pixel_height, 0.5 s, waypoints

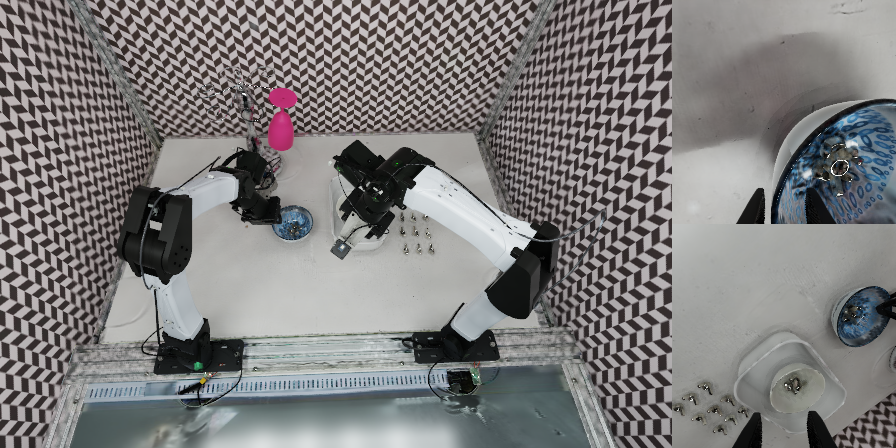R 49 669 409, -24 96 15, -81 -28 52, 30. L -165 834 531, 32 94 14, 94 -31 -12, 26. Camera 891, 1 85 53, 100 -1 0

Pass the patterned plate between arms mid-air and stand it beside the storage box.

R355228222500500500499 L266215100500500502501
